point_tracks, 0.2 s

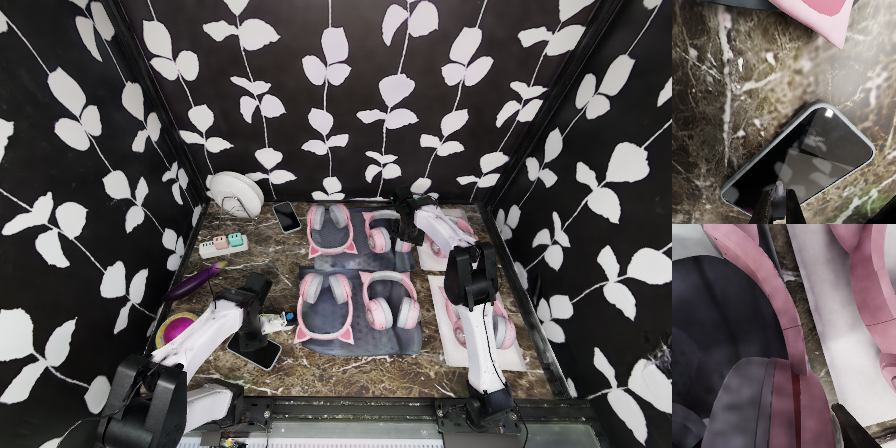R 245 54 1036, 15 38 91, 94 22 -25, 58. L -219 316 828, -4 60 80, 29 77 -57, 10. Camera 897, 2 -64 -77
0: (409.3, 226.6, 0.927)
1: (395.8, 237.1, 1.046)
2: (418.2, 242.3, 1.026)
10: (248.7, 323.4, 0.733)
11: (257.8, 343.6, 0.820)
12: (256.2, 332.8, 0.837)

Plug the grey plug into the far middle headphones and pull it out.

0: (409.3, 226.6, 0.927)
1: (401.6, 238.4, 1.041)
2: (412.3, 240.9, 1.031)
10: (250.0, 328.6, 0.739)
11: (259.3, 348.0, 0.826)
12: (258.4, 340.9, 0.838)
